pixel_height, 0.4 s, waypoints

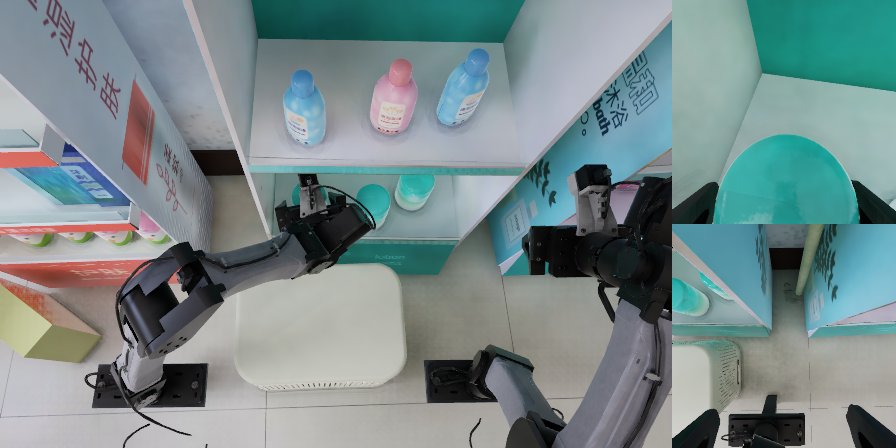R 351 639 206, 0 89 46, 100 -1 2, 92. L -34 880 369, -17 58 79, 98 1 21, 92. Camera 955, 3 94 34, 100 -3 0

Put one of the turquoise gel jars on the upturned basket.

L310203069498503499466
